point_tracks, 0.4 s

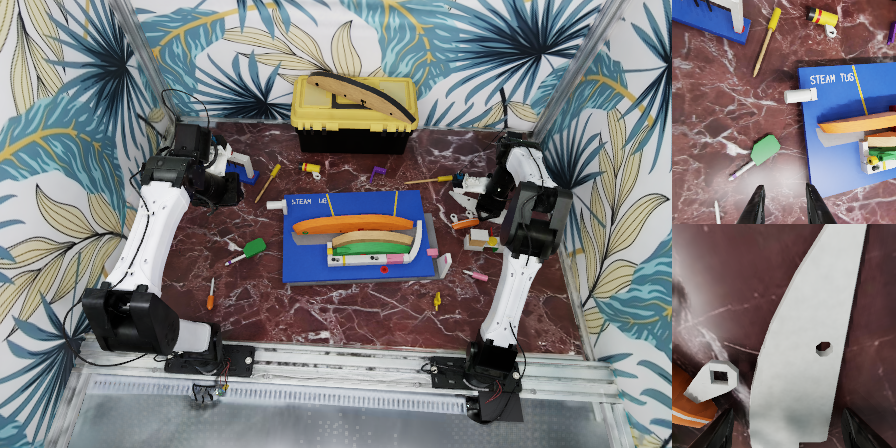R 420 -45 1140, -1 50 87, 40 -79 46, 67. L -226 -63 905, 24 9 97, 97 -5 -24, 26. Camera 979, 1 -50 -87
0: (500.7, 183.2, 1.036)
1: (481.5, 220.4, 1.120)
2: (488.7, 196.4, 1.161)
10: (204.9, 186.3, 0.789)
11: (244.3, 195.1, 0.899)
12: (225.5, 196.5, 0.910)

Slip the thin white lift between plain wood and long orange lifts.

0: (500.6, 183.3, 1.037)
1: (481.6, 219.8, 1.122)
2: (488.5, 197.1, 1.160)
10: (204.9, 186.3, 0.789)
11: (244.2, 195.2, 0.899)
12: (225.6, 196.6, 0.910)
